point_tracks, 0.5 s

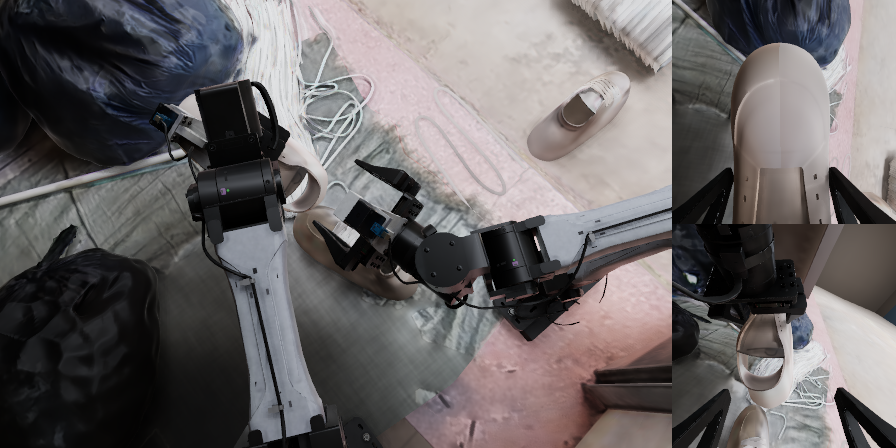R 9 -35 678, -75 -56 36, 57 -82 -9, 94. L -132 -96 712, -20 -27 94, 55 -83 -12, 82. Camera 933, 0 -30 -95
0: (416.3, 249.9, 0.635)
1: (317.9, 232.4, 0.683)
2: (367.6, 160.8, 0.673)
10: (243.1, 169.4, 0.600)
11: (259.7, 122.4, 0.706)
12: (220.6, 185.3, 0.719)

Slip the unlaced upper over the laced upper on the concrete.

0: (411.3, 262.9, 0.626)
1: (310.2, 245.6, 0.669)
2: (359.5, 171.5, 0.658)
10: (243.2, 169.1, 0.601)
11: (258.6, 124.5, 0.708)
12: (221.9, 183.4, 0.720)
